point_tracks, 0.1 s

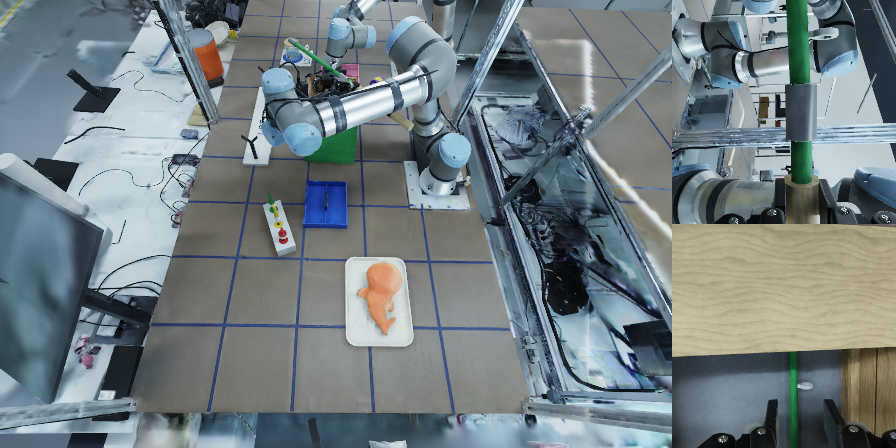R -47 -564 1321, -19 52 83, -98 -12 -15, 31. L 57 -419 904, 75 -56 35, 5 -48 -87, 24. Camera 1014, 3 -48 -87
0: (330.3, 75.0, 1.221)
1: (331.3, 101.1, 1.324)
2: (320.1, 99.0, 1.317)
10: (325.0, 105.4, 0.862)
11: (355.1, 82.9, 0.885)
12: (353.6, 95.5, 0.923)

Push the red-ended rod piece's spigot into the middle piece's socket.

0: (329.1, 80.2, 1.241)
1: (330.2, 105.4, 1.345)
2: (319.1, 103.3, 1.337)
10: (325.0, 105.5, 0.862)
11: (354.7, 86.4, 0.895)
12: (354.0, 92.2, 0.913)
